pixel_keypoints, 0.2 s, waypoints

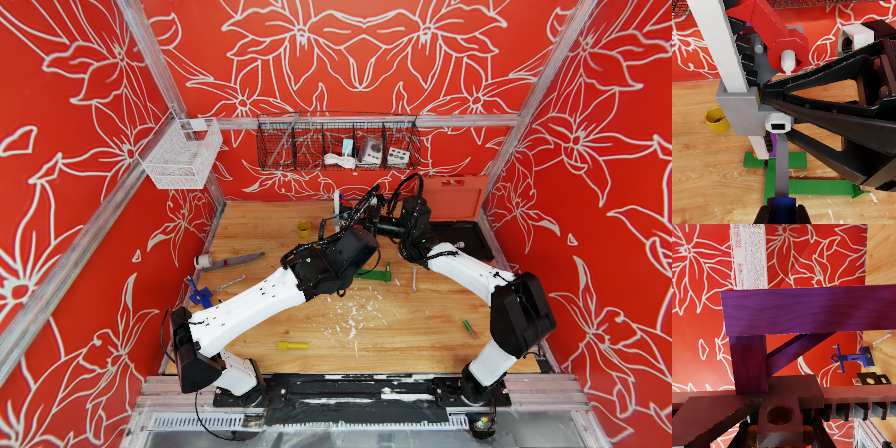R 32 -13 763, -96 -17 21, 4 67 74, 32. L 22 44 716, 9 -32 94, 99 10 -6, 15. Camera 881, -1 -65 -76

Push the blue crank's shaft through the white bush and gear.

R554504498511490514511497483 L504555492511524493504523492
